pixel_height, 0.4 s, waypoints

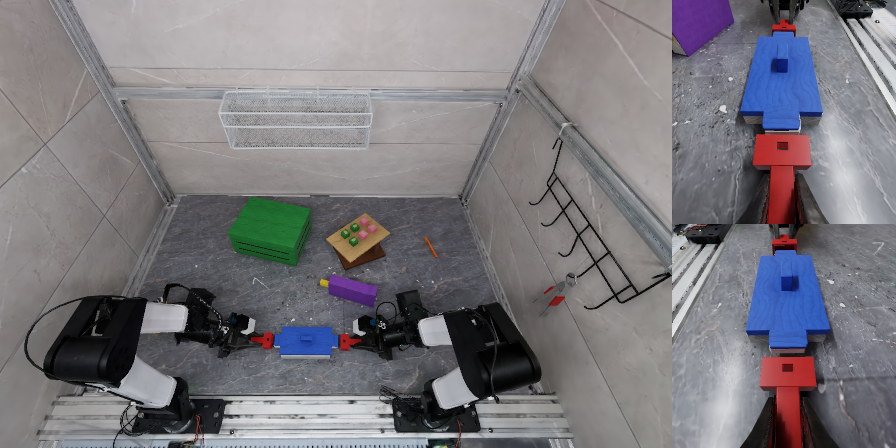R 66 857 308, -87 49 1, 1 1 100, 16. L -203 853 310, 88 48 0, -1 0 -100, 16. Camera 877, 1 76 65, 100 -1 0

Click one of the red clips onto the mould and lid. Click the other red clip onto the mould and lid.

R356341024502500501493 L257341023500500501484
